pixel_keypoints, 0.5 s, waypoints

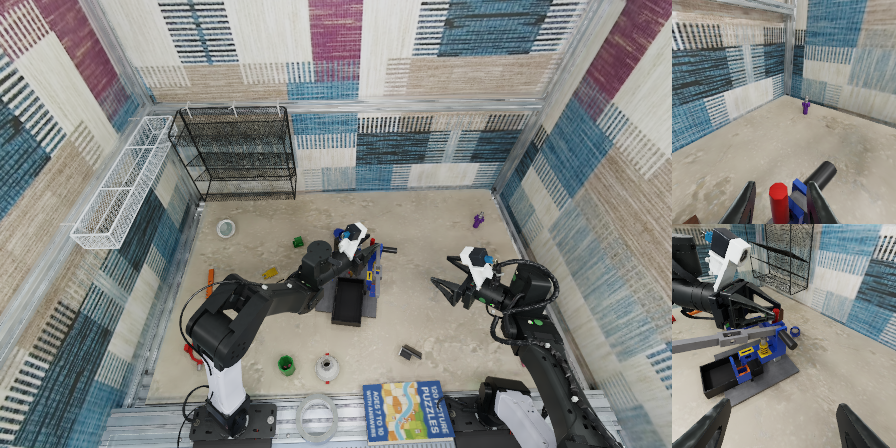R 261 112 781, -74 -36 57, 66 -59 47, 73. L 95 49 874, 79 -45 42, 61 62 -49, 34. Camera 915, -2 -62 -79

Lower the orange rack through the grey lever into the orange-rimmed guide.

R657605500596590498617550502 L489569482532547481517524487
